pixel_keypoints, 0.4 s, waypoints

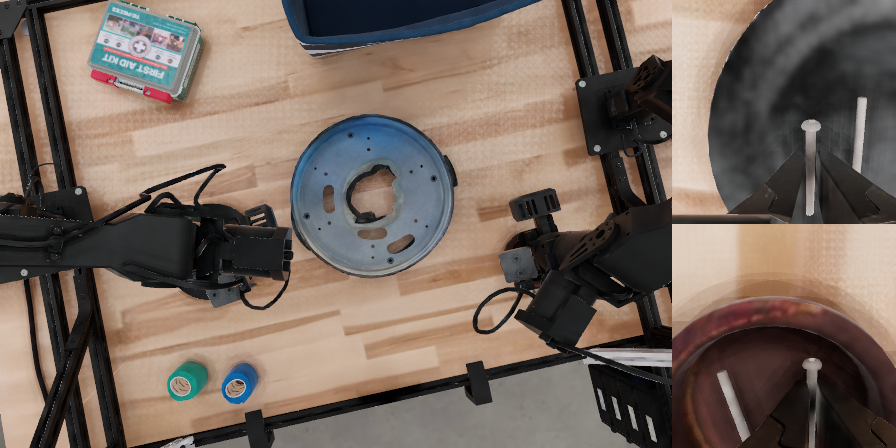R 304 45 684, -1 5 100, -27 -96 5, 3. L -165 31 662, 2 4 100, -95 33 0, 3. Camera 701, 0 -4 -100

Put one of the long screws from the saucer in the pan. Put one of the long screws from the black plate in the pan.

R731542503692548503689532503 L403527334419530366432523366
